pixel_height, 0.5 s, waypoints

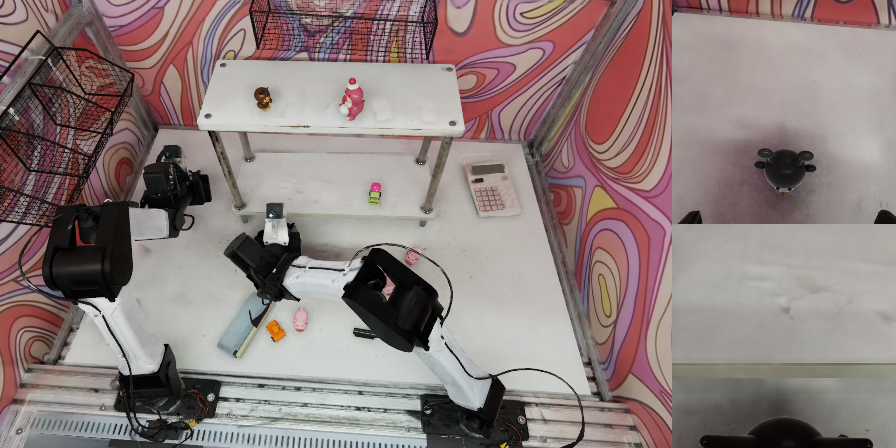R -124 785 494, 6 42 90, 100 -1 -6, 42. L -377 782 644, -7 49 87, 100 0 8, 74. Camera 853, 0 84 55, 100 0 0

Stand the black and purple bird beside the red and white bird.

R285230066502502501458 L191182066499500500501
